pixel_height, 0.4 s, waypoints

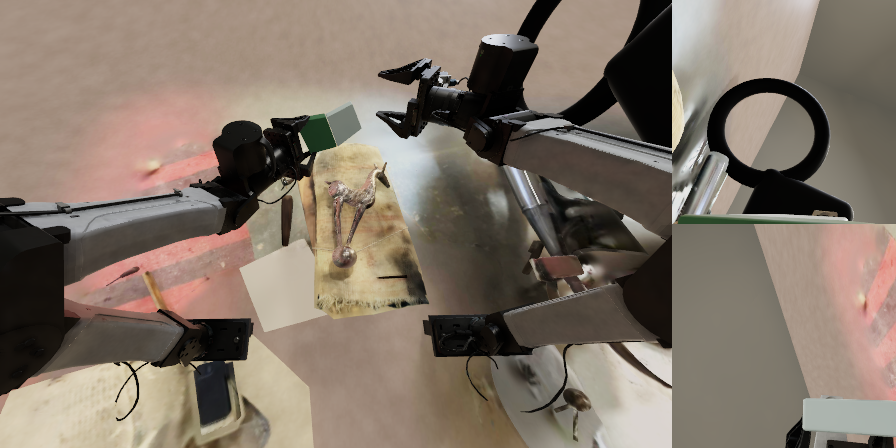R 96 336 398, -83 23 51, 8 95 -31, 72. L -60 410 362, 53 26 80, -14 -91 39, 75. Camera 857, 0 93 35, 100 0 0

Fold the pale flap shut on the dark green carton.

R366107468491458507482 L310137449500502499495
